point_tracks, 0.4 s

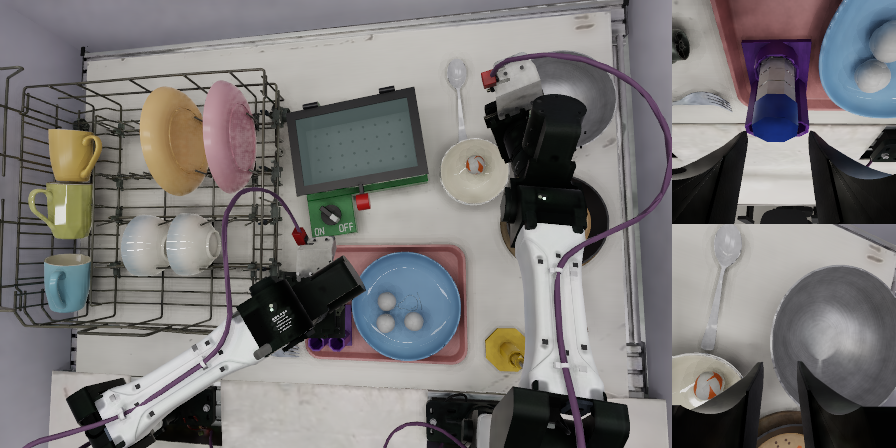R 287 -166 709, 7 -72 69, 87 -29 -39, 26. L -23 168 769, 18 10 98, 98 -2 -18, 48. Camera 876, -19 -8 -98
0: (535.5, 166.9, 0.626)
1: (502.3, 124.8, 0.718)
2: (532.5, 113.5, 0.700)
10: (305.4, 331.5, 0.652)
11: (342.0, 322.1, 0.763)
12: (303.5, 321.4, 0.775)

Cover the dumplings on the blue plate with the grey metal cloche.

0: (535.5, 166.9, 0.626)
1: (502.5, 124.7, 0.718)
2: (532.2, 113.6, 0.700)
10: (302.8, 332.5, 0.644)
11: (341.1, 322.4, 0.755)
12: (302.1, 321.6, 0.768)
